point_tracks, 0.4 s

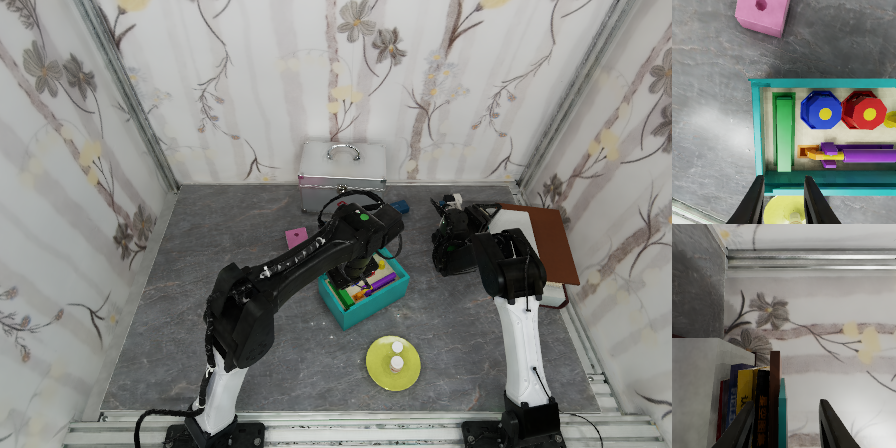R 434 -28 1018, 87 -39 29, -2 -62 -78, 48. L 21 125 835, -12 45 88, 86 -39 32, 29. Camera 881, 0 -63 -78
0: (459.5, 231.3, 0.983)
1: (489.4, 221.7, 1.045)
2: (497.1, 205.9, 0.992)
10: (353.9, 259.8, 0.729)
11: (354.5, 274.6, 0.843)
12: (335.9, 284.2, 0.827)

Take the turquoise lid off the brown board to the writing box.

0: (458.7, 231.7, 0.985)
1: (488.1, 222.2, 1.048)
2: (496.0, 206.1, 0.994)
10: (353.9, 259.8, 0.729)
11: (354.5, 274.7, 0.842)
12: (335.9, 284.2, 0.827)
